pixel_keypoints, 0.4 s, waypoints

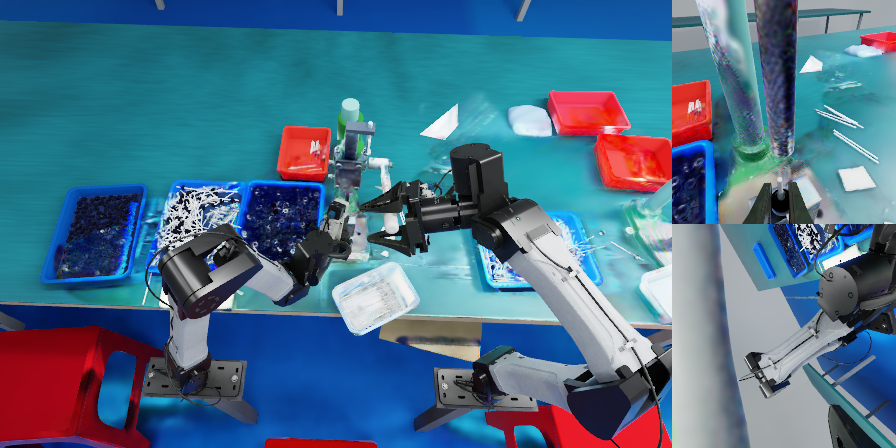R 58 -1 683, -95 12 30, 26 84 48, 58. L 19 -11 976, 42 -64 65, 90 38 -21, 13. Camera 904, 1 -52 -85

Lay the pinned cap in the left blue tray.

R641466457559444451566512454 L486544500512496501504490499
